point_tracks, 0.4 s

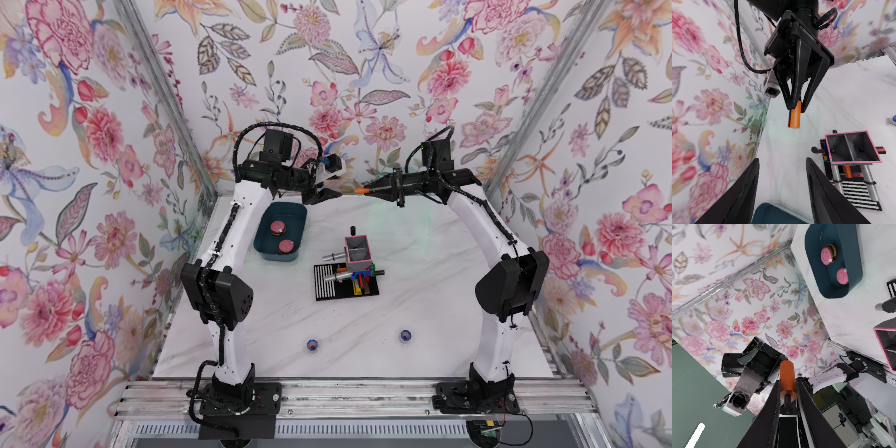R 88 -91 762, -96 10 25, 18 93 33, 15. L -2 -100 756, 82 5 57, 14 95 -28, 49. Camera 882, 1 -63 -77
0: (416.1, 183.6, 0.733)
1: (368.3, 183.1, 0.757)
2: (370.2, 196.0, 0.768)
10: (294.1, 179.4, 0.688)
11: (337.1, 198.0, 0.746)
12: (333.5, 173.9, 0.766)

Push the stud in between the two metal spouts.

0: (416.1, 183.5, 0.732)
1: (368.8, 185.9, 0.759)
2: (369.9, 193.2, 0.766)
10: (289.5, 180.2, 0.724)
11: (335.1, 199.1, 0.743)
12: (335.0, 176.0, 0.771)
